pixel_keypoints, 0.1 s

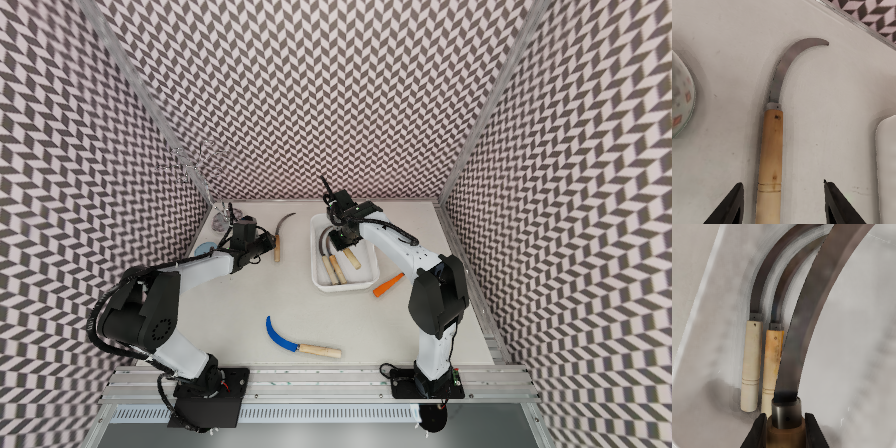R 19 66 763, -18 36 92, 86 -39 32, 21. L -266 67 861, 14 -14 98, 89 -41 -19, 48. Camera 798, -1 -63 -78

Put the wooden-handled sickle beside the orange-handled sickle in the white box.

R515509515506526520511523509 L417535499441518498425530500
